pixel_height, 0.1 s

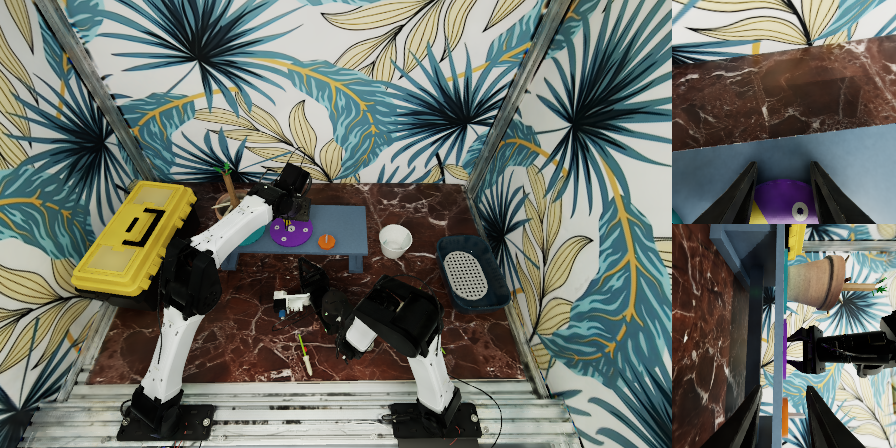R -72 760 457, -49 0 87, 0 -100 0, 44. L -104 748 649, 8 80 60, 99 0 -14, 50. Camera 882, 2 78 62, 100 -2 0

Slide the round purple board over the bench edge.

R303267123500500500501 L296212131499500500500
